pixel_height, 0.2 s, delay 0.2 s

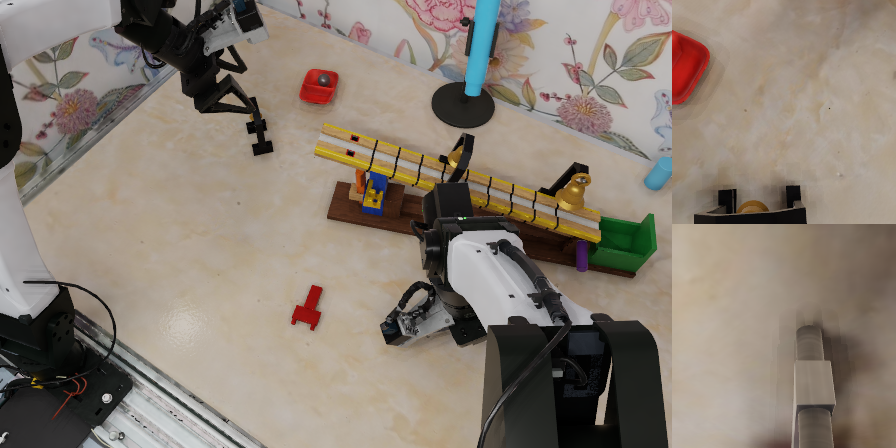R 184 699 304, 32 94 9, -27 0 96, 29. L -146 571 628, 62 77 15, 22 1 -98, 87. Camera 714, -1 83 55, 100 1 0

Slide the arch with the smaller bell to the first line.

R475320015500500500471 L234093123501497499501
